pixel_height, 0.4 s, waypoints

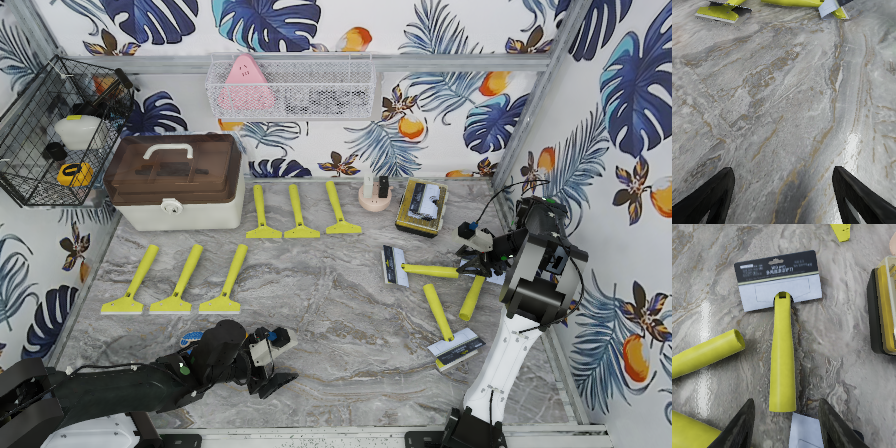R 315 817 534, -69 71 11, 17 1 99, 50. L -104 834 296, 75 59 31, 39 -1 -92, 77. Camera 883, 0 78 63, 100 0 0

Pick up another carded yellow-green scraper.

R453271023501500501504 L287359050500500500501
